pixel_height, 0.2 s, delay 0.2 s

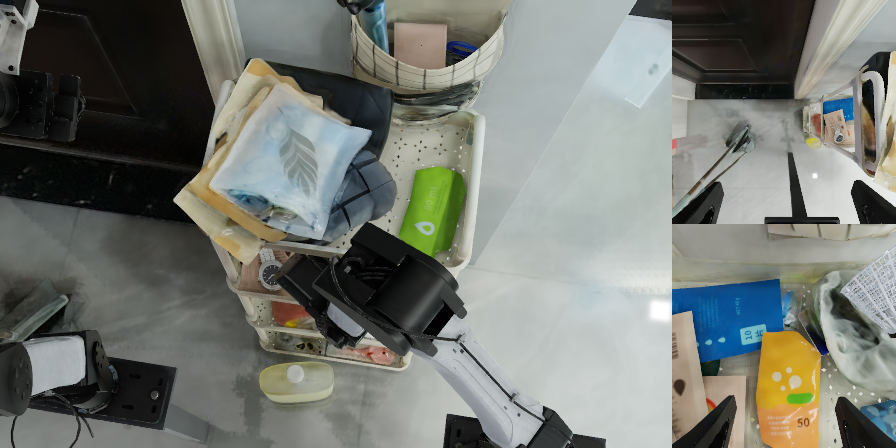R 20 1225 351, 10 75 65, 99 0 -16, 74. L -329 768 404, 6 89 45, 99 1 -15, 94. Camera 1299, 0 95 32, 100 0 0

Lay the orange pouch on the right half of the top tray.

R350270046492503500509 L035100530500500500501
